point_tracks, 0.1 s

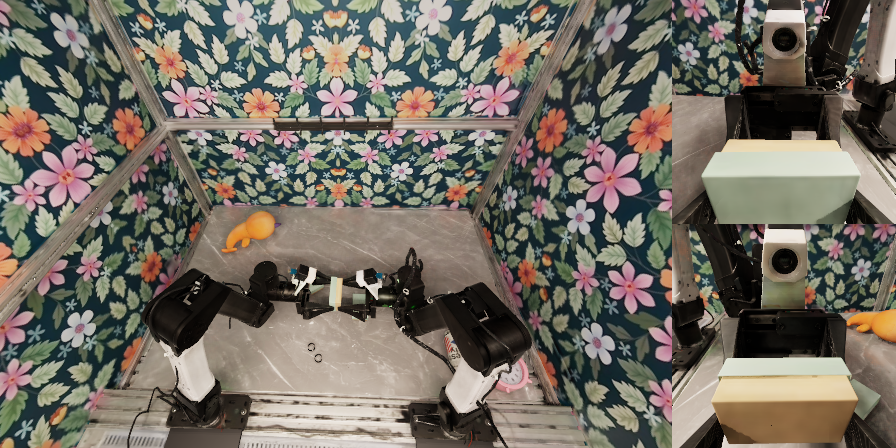R 21 198 764, -99 0 11, 8 -72 69, 75. L -14 196 767, 100 6 -4, -7 71 -70, 81. Camera 853, -3 -67 -74
0: (387.3, 296.6, 0.751)
1: (342.3, 311.2, 0.731)
2: (344.5, 280.5, 0.797)
10: (288.2, 291.7, 0.772)
11: (329.4, 311.5, 0.732)
12: (332.3, 279.0, 0.803)

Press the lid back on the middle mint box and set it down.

0: (387.1, 295.8, 0.749)
1: (342.3, 310.6, 0.730)
2: (343.9, 280.3, 0.793)
10: (292.4, 290.3, 0.770)
11: (333.8, 309.6, 0.729)
12: (336.5, 277.6, 0.796)
